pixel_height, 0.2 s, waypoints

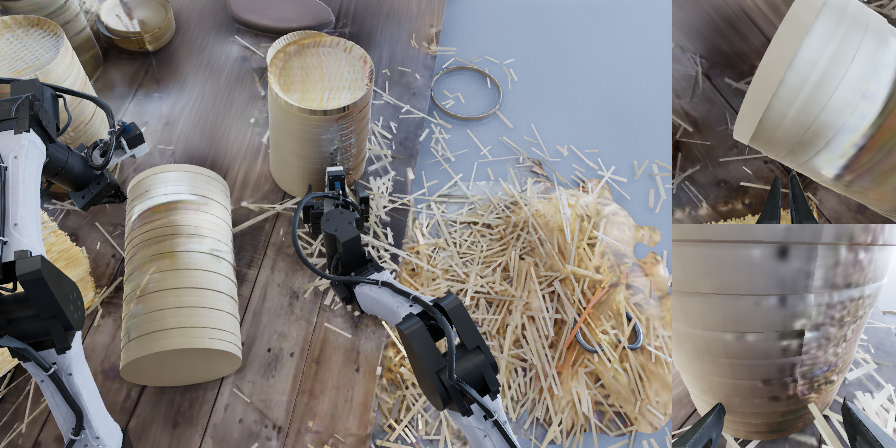R -6 896 617, -9 16 98, 100 -1 10, 83. L -369 770 514, 31 93 18, 63 -5 -78, 5. Camera 954, 0 86 51, 100 0 0

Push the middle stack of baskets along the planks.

R331189059500498501499 L118196184500500500499
